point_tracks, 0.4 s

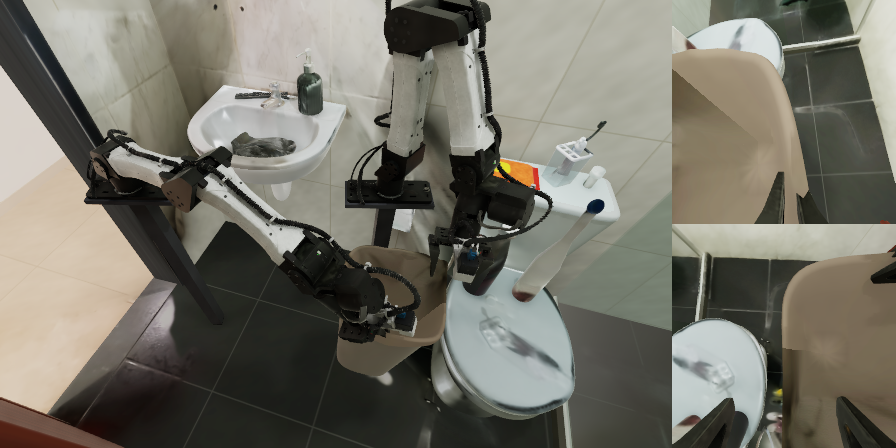R 243 105 709, -12 92 37, -97 -18 15, 75. L 98 223 690, 62 61 50, -35 78 -51, 8. Camera 600, 0 -63 -77
0: (466.8, 221.4, 0.665)
1: (475.3, 279.1, 0.702)
2: (428.9, 269.7, 0.716)
10: (348.6, 304.4, 0.630)
11: (382.0, 339.6, 0.683)
12: (385.8, 326.8, 0.697)

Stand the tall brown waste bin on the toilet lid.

0: (466.8, 221.4, 0.665)
1: (475.0, 279.0, 0.702)
2: (429.1, 269.8, 0.716)
10: (349.4, 302.6, 0.625)
11: (384.4, 335.9, 0.680)
12: (387.0, 326.5, 0.690)
